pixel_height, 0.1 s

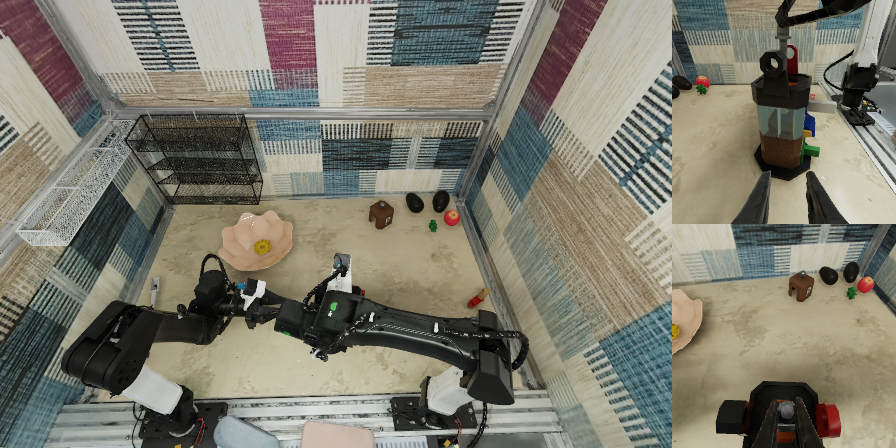R 13 648 356, 18 50 85, 98 -3 -19, 12. L -142 755 355, 100 7 1, 1 1 -100, 25. Camera 893, -1 77 64, 100 1 0

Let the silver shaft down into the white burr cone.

R344288231500501501488 L284306138500500500501
